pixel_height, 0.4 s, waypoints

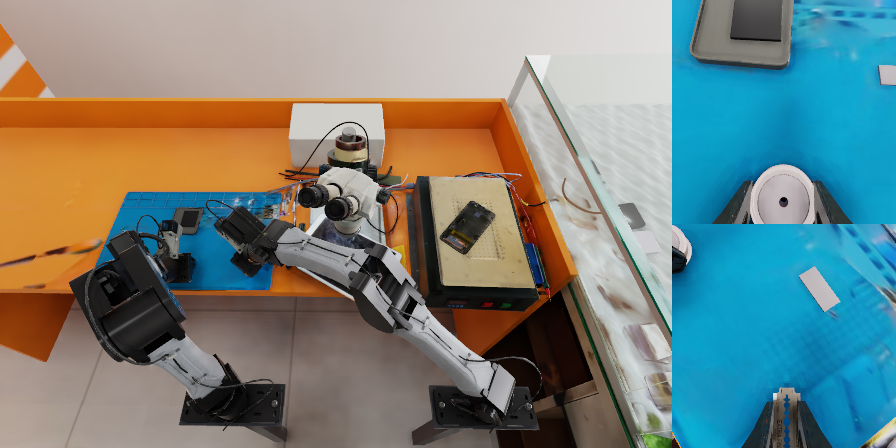R -229 811 460, -41 84 35, 57 -7 82, 18. L -394 823 450, 3 79 62, 100 -3 -1, 41. Camera 841, -1 82 57, 100 1 0

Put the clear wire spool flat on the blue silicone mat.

R248254022496501507494 L181260022502500503489
